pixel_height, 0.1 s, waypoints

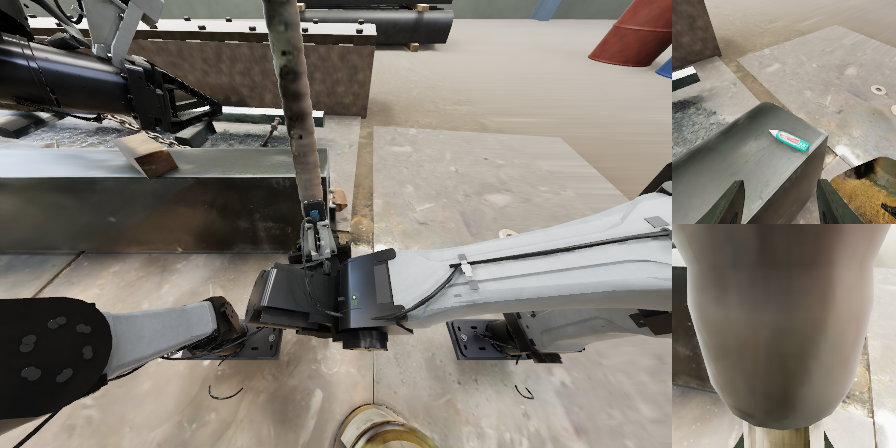R -40 324 214, -19 33 92, 98 0 20, 26. L -202 122 325, 65 42 64, 71 -2 -71, 49. Camera 602, 0 80 60, 100 0 0

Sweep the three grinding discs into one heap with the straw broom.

R319241257499500498474 L207104480500500500499
